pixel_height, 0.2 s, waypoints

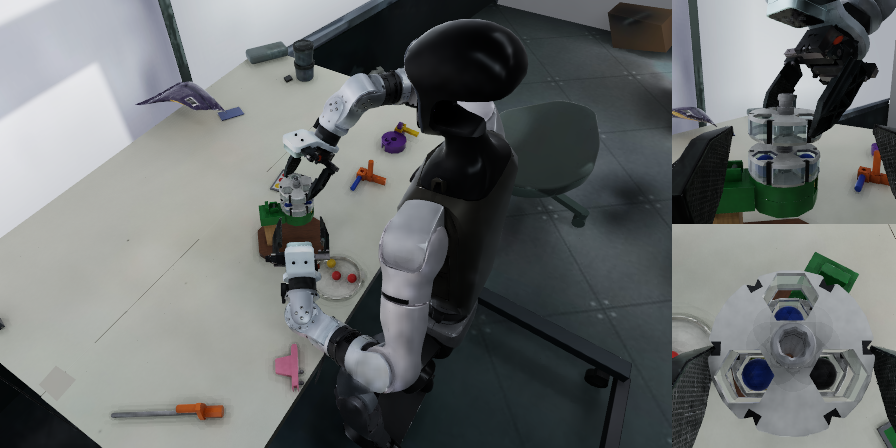R -75 652 640, -51 75 -41, -63 0 78, 71. L -63 634 529, -5 -30 95, 100 0 5, 69. Camera 825, 0 77 64, 100 0 0

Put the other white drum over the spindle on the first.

R299189164501500500486 L301222191500500500501
